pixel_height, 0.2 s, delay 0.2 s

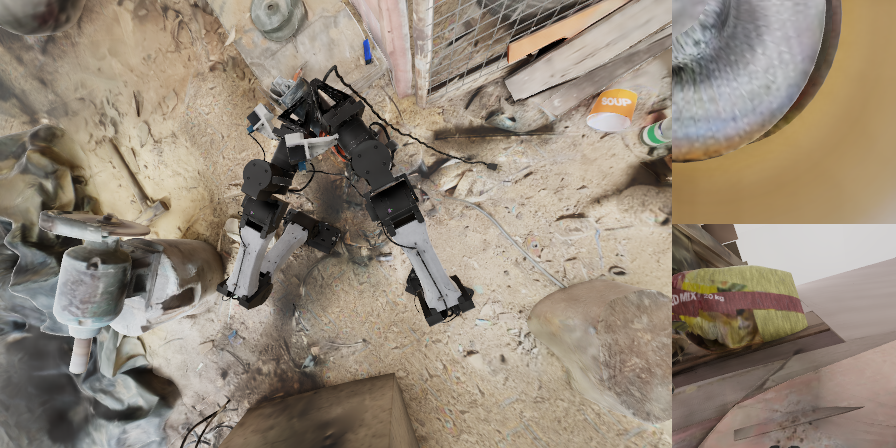R -155 563 225, -58 -9 81, 26 -96 8, 5. L -191 654 228, 44 -2 90, -2 -100 -1, 54. Camera 1118, -21 98 -2, 98 21 0

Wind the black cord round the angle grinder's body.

R337078532455473561495 L308101494502504473459
